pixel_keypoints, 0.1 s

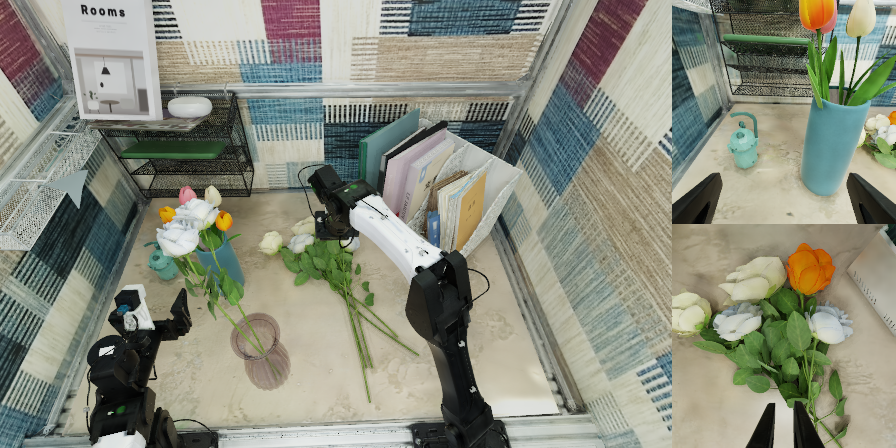R -9 24 912, -13 28 95, 99 -3 15, 16. L -375 153 761, -5 -71 70, 100 -4 3, 92. Camera 886, 0 -63 -78

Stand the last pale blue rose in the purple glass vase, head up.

R506494527498518524508518520 L307687500352605500299609500
